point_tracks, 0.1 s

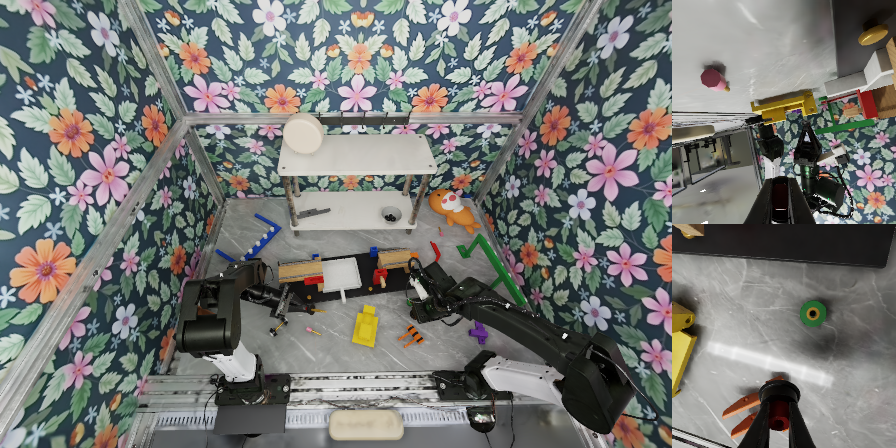R 251 272 840, -19 46 87, 96 -10 27, 14. L -96 257 835, 86 39 32, 25 -88 41, 13. Camera 908, 0 -63 -78
0: (438.2, 304.9, 0.736)
1: (413.1, 314.0, 0.835)
2: (422.9, 311.8, 0.844)
10: (267.4, 296.0, 0.797)
11: (306.0, 302.8, 0.842)
12: (302.8, 313.7, 0.829)

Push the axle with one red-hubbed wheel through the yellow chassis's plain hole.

0: (447.3, 303.5, 0.754)
1: (429.8, 318.0, 0.849)
2: (435.9, 317.2, 0.851)
10: (267.4, 296.1, 0.796)
11: (305.5, 305.0, 0.839)
12: (303.5, 311.6, 0.831)
